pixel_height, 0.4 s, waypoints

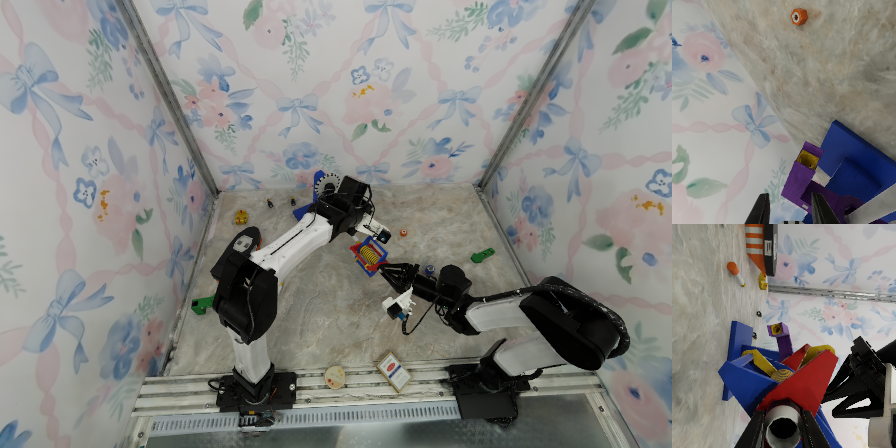R 143 705 392, -85 10 51, -12 -99 0, 21. L 85 637 546, 39 66 64, -50 73 -45, 24. Camera 859, 1 78 62, 100 -1 0

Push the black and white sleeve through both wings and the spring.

R384269152499504508479 L363214222500500500499
